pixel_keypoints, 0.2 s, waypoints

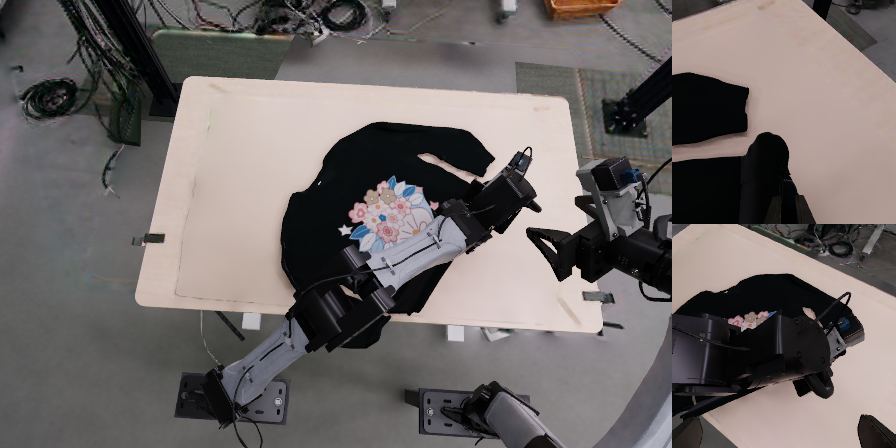R 313 -8 575, -41 -38 83, 85 -48 20, 91. L 330 -60 842, 51 -32 80, 78 56 -27, 9. Camera 880, 1 -34 -94

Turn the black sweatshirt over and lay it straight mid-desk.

R809549500691521499751463501 L634521554650506556643497551
